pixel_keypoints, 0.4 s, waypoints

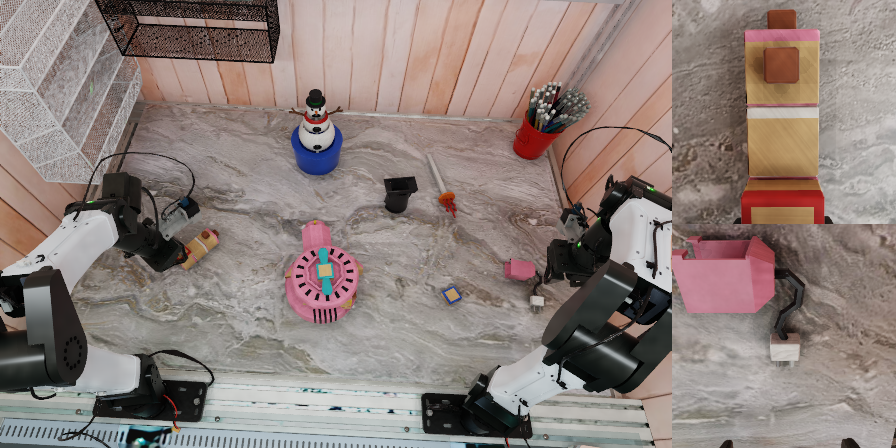R 435 108 800, -3 55 83, 99 14 -6, 47. L -336 63 878, 22 29 93, 76 55 -35, 31. Camera 853, 2 -50 -86

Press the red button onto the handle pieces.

R757537500704580500742587500 L307521512349549515337533509
